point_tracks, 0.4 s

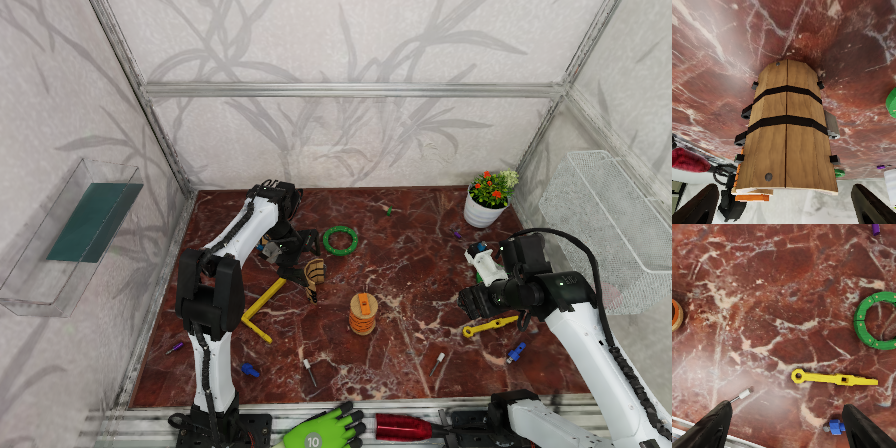R 318 165 774, -15 25 96, 94 -27 22, 77. L -66 112 883, 45 67 59, 28 -73 62, 92. Camera 885, 1 -63 -78
0: (511.4, 294.3, 0.660)
1: (458.9, 304.2, 0.764)
2: (495.6, 290.3, 0.785)
10: (285.2, 237.1, 0.812)
11: (317.1, 250.7, 0.918)
12: (302.7, 286.0, 0.848)

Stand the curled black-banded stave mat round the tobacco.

0: (511.5, 294.3, 0.659)
1: (459.1, 304.1, 0.764)
2: (495.6, 290.4, 0.785)
10: (289.6, 242.1, 0.819)
11: (320.9, 253.1, 0.926)
12: (307.8, 289.5, 0.858)
